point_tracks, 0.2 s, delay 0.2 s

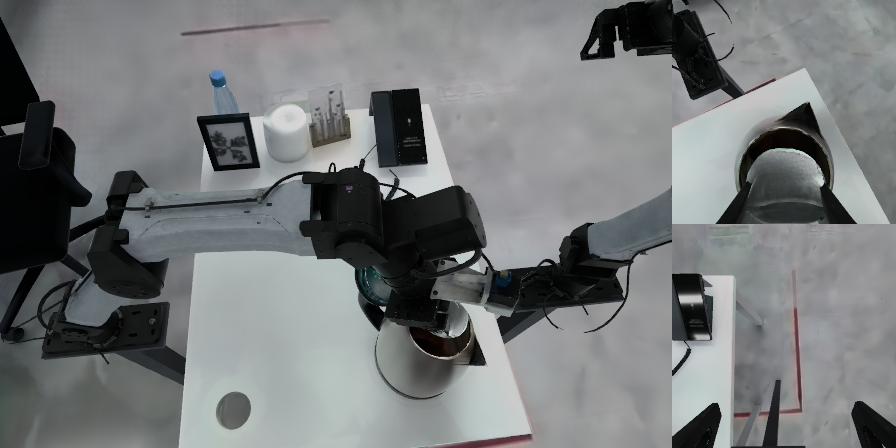R 454 -281 647, -5 2 100, 99 -9 5, 95. L 147 121 540, 54 58 61, -34 81 -48, 45. Camera 779, 0 -50 -86
0: (683.8, 9.7, 0.527)
1: (581.7, 53.3, 0.644)
2: (649.3, 48.6, 0.650)
10: (406.3, 268.2, 0.467)
11: (439.2, 336.4, 0.525)
12: (449.1, 292.0, 0.556)

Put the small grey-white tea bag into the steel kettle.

0: (683.9, 9.7, 0.527)
1: (581.7, 53.2, 0.644)
2: (649.3, 48.6, 0.650)
10: (406.3, 273.8, 0.479)
11: (437.2, 338.1, 0.540)
12: (446.2, 297.9, 0.569)
